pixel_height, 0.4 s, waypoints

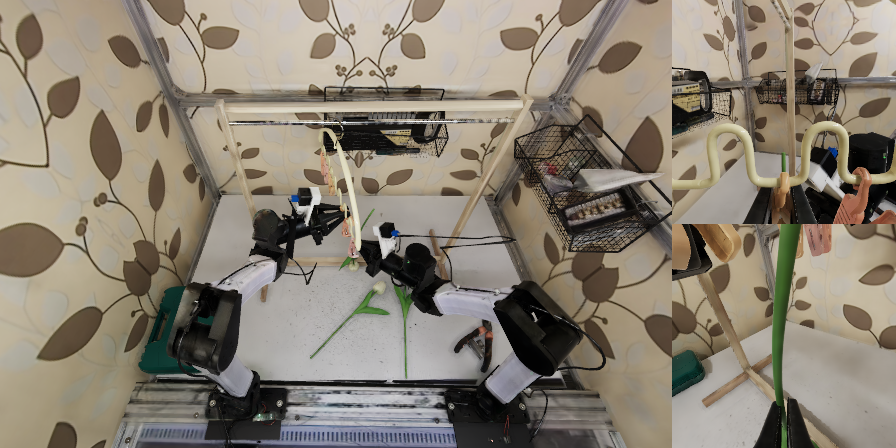R 64 694 493, -76 7 64, 64 20 74, 4. L 19 556 491, 95 -20 23, 24 4 -97, 14. Camera 900, 0 77 63, 100 0 0

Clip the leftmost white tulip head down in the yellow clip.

R355231247507509521496 L344212344500500500494
